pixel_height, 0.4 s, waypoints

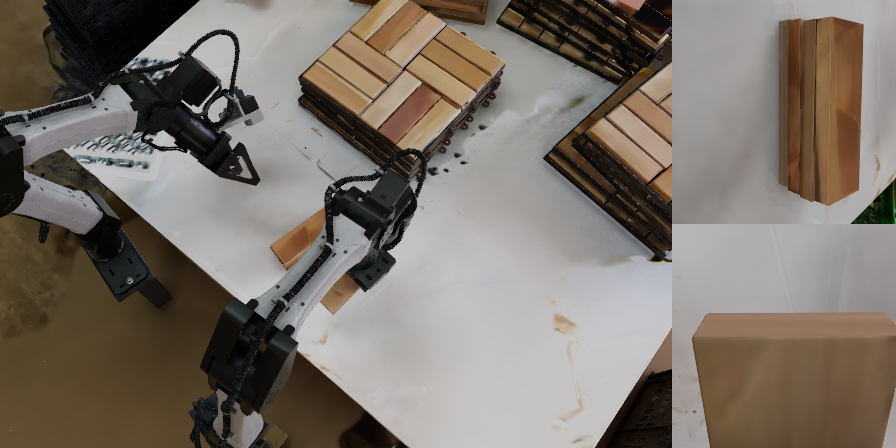R 38 1009 317, 1 100 0, 71 0 -70, 45. L -165 996 495, 67 67 -32, 44 -70 -56, 93. Camera 1125, 0 93 37, 100 0 0

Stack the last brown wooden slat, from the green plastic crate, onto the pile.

R325227117499513501487 L244173129500500500501
